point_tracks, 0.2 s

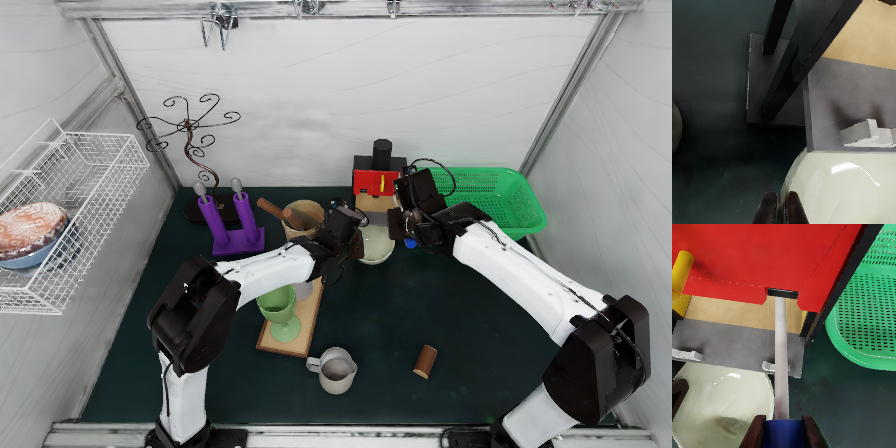R 156 -9 758, -3 -7 100, 100 -8 2, 22. L 38 44 854, 30 -11 95, 95 -10 -31, 6. Camera 792, -1 -65 -76
0: (418.0, 224.0, 0.638)
1: (394.5, 220.9, 0.758)
2: (412.5, 219.4, 0.759)
10: (336.9, 249.2, 0.740)
11: (355.4, 240.3, 0.850)
12: (345.7, 241.1, 0.858)

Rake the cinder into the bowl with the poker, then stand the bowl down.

0: (414.6, 227.0, 0.654)
1: (394.7, 221.8, 0.773)
2: (403.0, 221.1, 0.774)
10: (336.9, 249.3, 0.740)
11: (354.2, 240.4, 0.851)
12: (346.9, 241.0, 0.857)
